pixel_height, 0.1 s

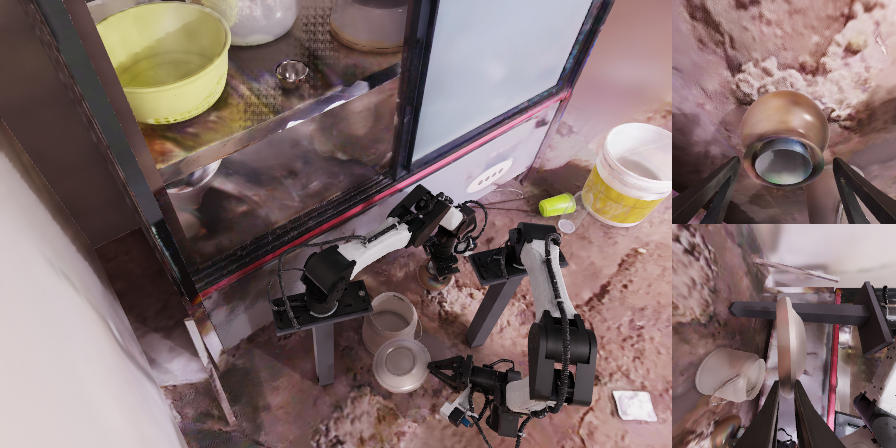R 225 1142 419, -91 24 33, -23 -97 8, 15. L 307 1325 810, -2 100 -1, 31 -1 -95, 94. Camera 1423, 0 81 59, 100 0 0

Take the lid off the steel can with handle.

R433369281500500500496 L434271091495500505500
